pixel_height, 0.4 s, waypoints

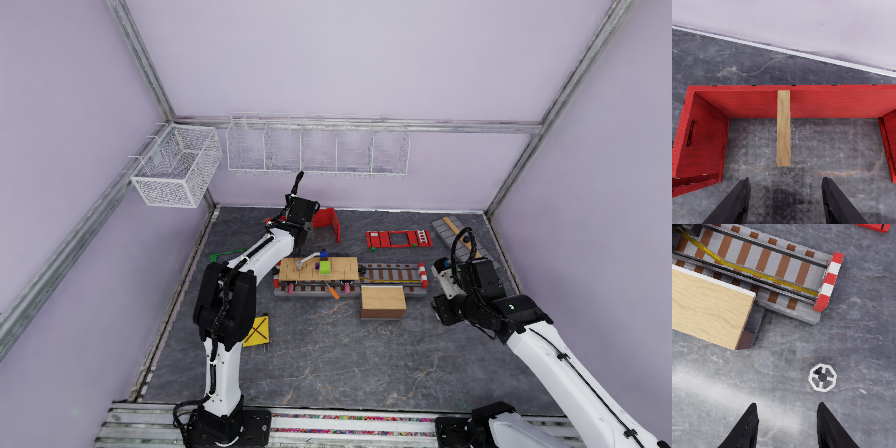R 280 693 312, -16 87 47, 95 0 32, 39. L -129 732 594, -17 71 69, 97 0 24, 47. Camera 859, 1 77 64, 100 -1 0

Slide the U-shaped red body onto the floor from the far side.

R440303166500500500499 L295228094500500501501
